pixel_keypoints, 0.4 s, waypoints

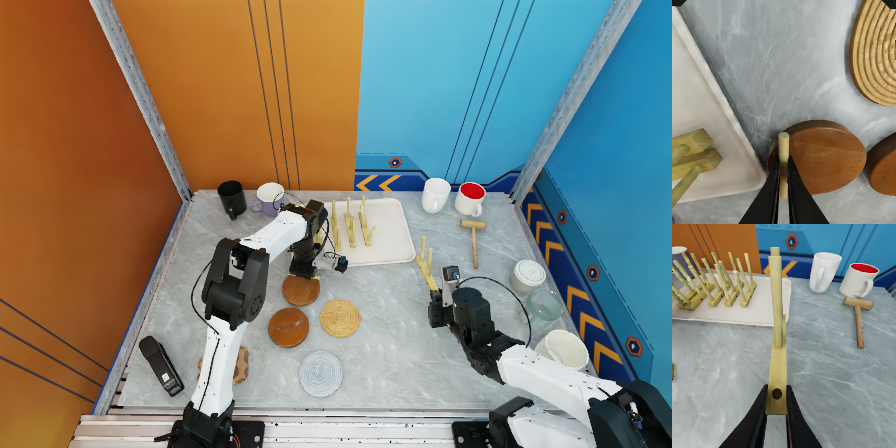R 256 177 879, -15 -32 94, 98 -14 11, 18. L -79 145 986, 3 65 76, -18 75 -64, 8. Camera 874, 0 -65 -76

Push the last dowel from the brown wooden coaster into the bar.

R622645500596605501604603499 L466524474478571471480563467
